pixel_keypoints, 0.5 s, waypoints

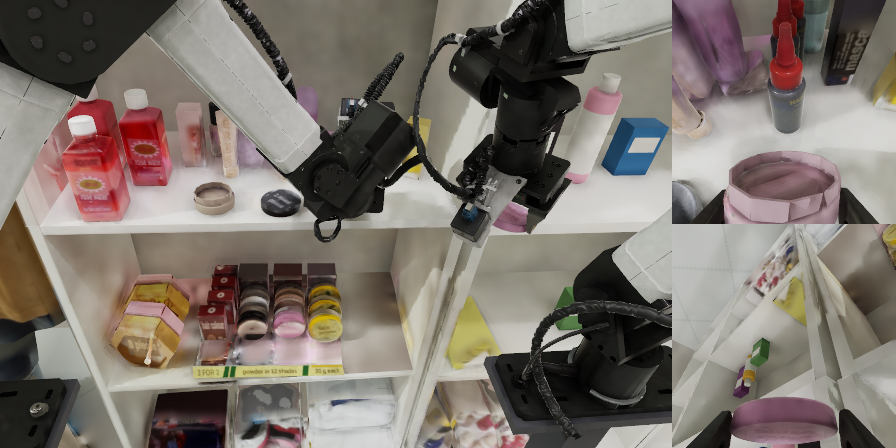R 219 -14 608, 14 65 75, -75 -42 51, 66. L 11 -62 710, -1 -15 99, 100 7 2, 63. Camera 421, 5 -80 -60

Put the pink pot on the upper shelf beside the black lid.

R686378505704497515644462506 L513458529536451523486445525
